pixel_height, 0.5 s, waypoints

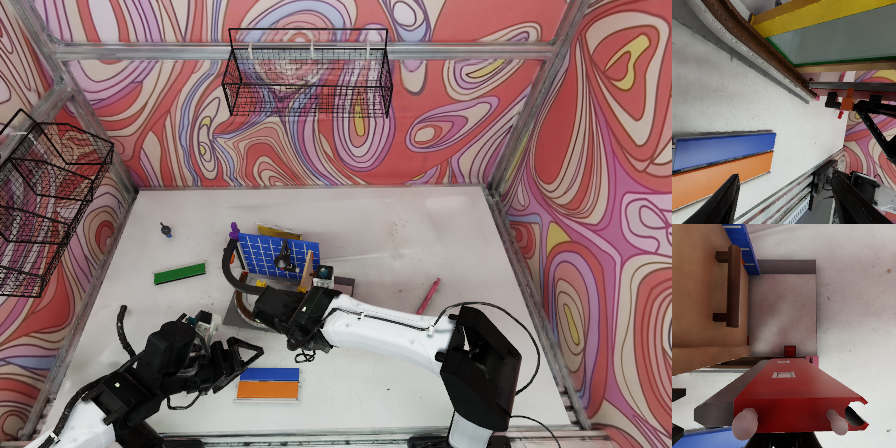R -29 751 350, 8 87 49, 99 0 -16, 11. L -178 769 276, 69 60 40, 59 -79 16, 65. Camera 872, 0 77 64, 100 0 0

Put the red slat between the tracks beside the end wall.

R323324116500499499489 L249360103500500500499
